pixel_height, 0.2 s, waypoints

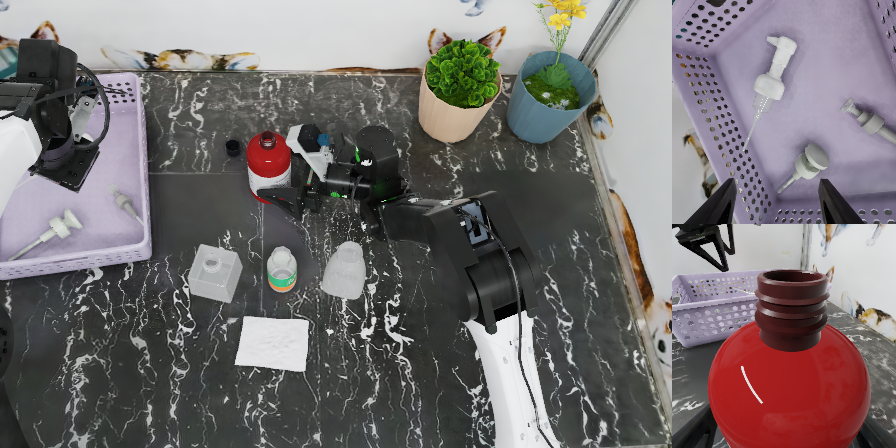R -47 793 505, -97 14 20, 20 0 98, 92. L -359 723 457, -33 89 31, 88 40 -24, 58. Camera 858, 6 89 46, 100 -7 0

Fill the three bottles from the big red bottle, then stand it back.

R290173071500497500501 L054163135500500500499
